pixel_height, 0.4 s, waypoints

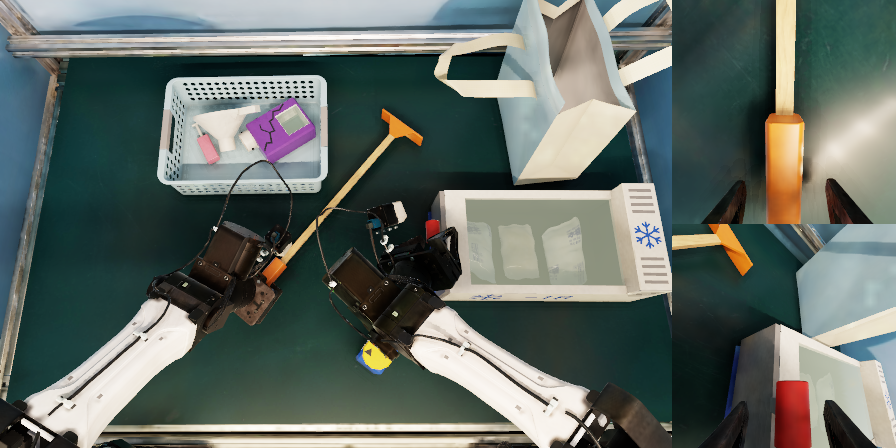R 146 731 196, 48 47 74, 70 -72 1, 54. L -140 822 142, 21 94 26, 78 -1 -62, 56. Camera 853, -1 96 29, 100 1 0

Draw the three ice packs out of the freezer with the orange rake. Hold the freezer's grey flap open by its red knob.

R434235132504499500499 L260285023499502502444
